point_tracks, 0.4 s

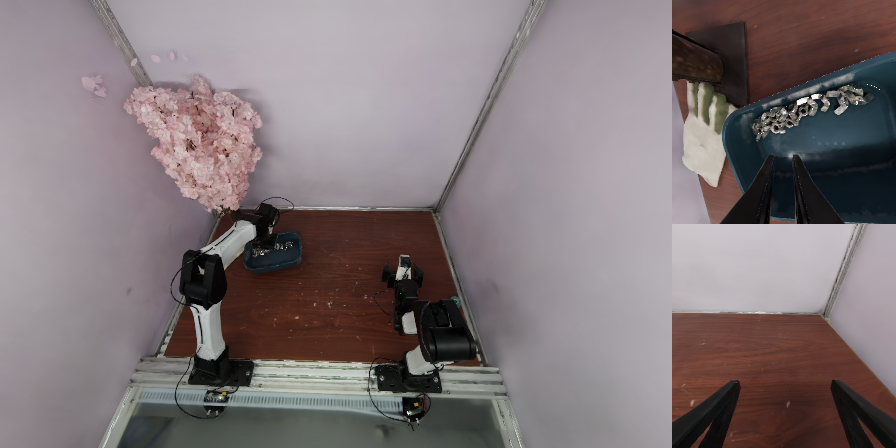R 255 164 921, 16 -60 78, 99 6 -16, 93. L -306 89 1007, -19 36 91, 96 25 11, 20. Camera 930, -1 -63 -77
0: (402.8, 291.1, 0.827)
1: (386.4, 264.5, 0.930)
2: (416.0, 267.0, 0.912)
10: (262.1, 235.9, 0.898)
11: (269.4, 245.8, 1.009)
12: (260.1, 243.6, 1.005)

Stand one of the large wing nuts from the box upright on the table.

10: (261.6, 238.7, 0.918)
11: (267.2, 248.9, 1.027)
12: (258.4, 246.1, 1.023)
